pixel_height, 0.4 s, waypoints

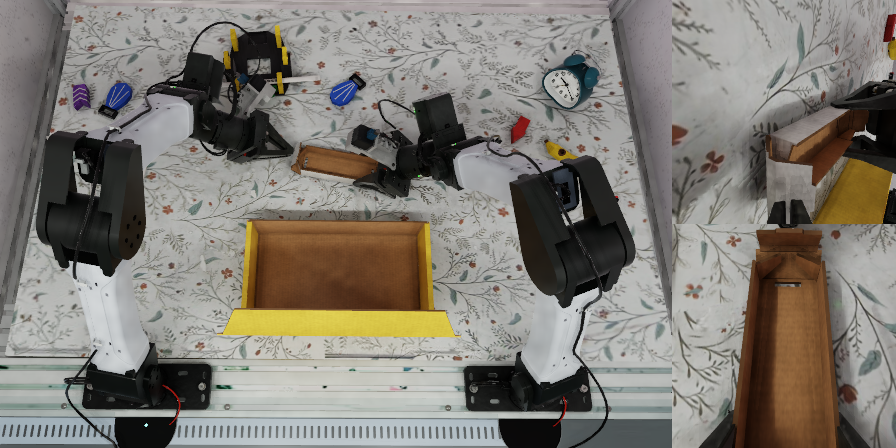R 55 853 385, -75 64 14, 19 1 98, 51. L -84 826 413, 80 60 1, 60 -79 -11, 3. Camera 867, 1 95 31, 100 -1 0

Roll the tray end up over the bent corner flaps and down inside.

R362171013501501500496 L288151037500500500522
